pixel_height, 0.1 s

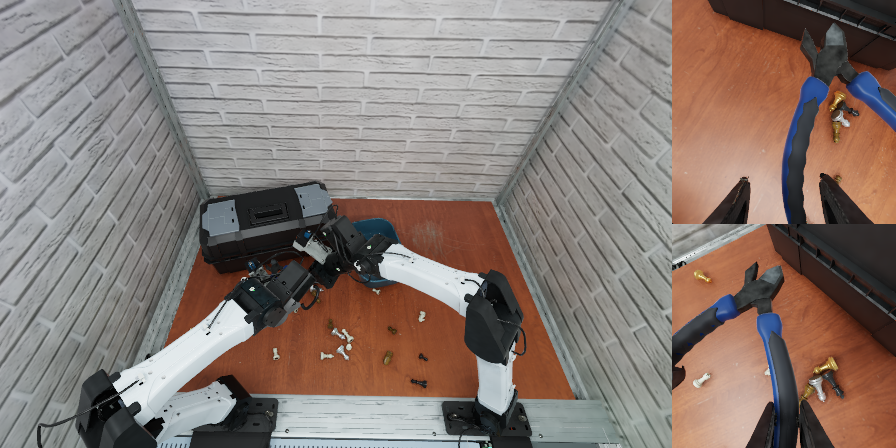R -57 715 416, -65 74 17, 42 17 89, 18. L -139 712 335, -17 85 50, 85 -13 51, 47. Camera 880, 1 77 63, 100 -1 0

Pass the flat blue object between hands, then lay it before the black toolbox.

R311274163500500500482 L278301161500503497499
